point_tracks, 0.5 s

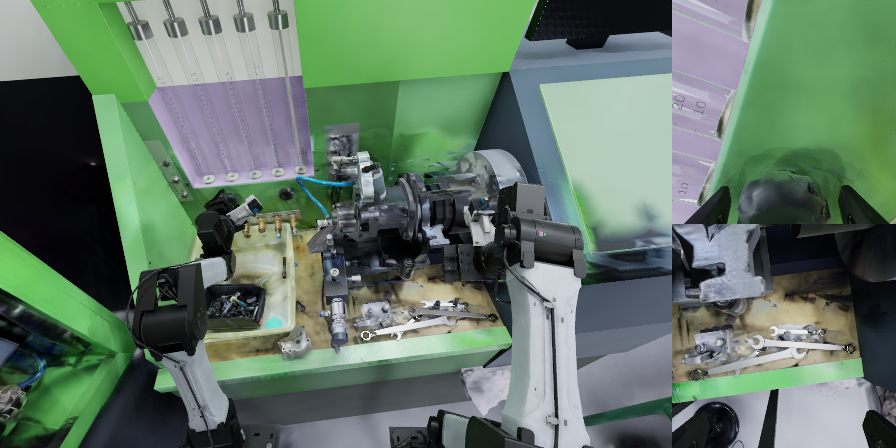R 271 89 607, 4 26 96, 100 -1 -4, 95. L -317 -70 893, -10 -74 67, 39 59 71, 67. Camera 830, -3 -66 -75
0: (498.5, 258.9, 0.491)
1: (441.3, 267.8, 0.609)
2: (499.0, 267.7, 0.605)
10: (223.5, 230.7, 0.813)
11: (238.5, 209.5, 0.924)
12: (219.7, 190.7, 0.862)

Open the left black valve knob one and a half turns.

10: (223.1, 230.1, 0.810)
11: (232.3, 207.4, 0.915)
12: (225.6, 191.8, 0.867)
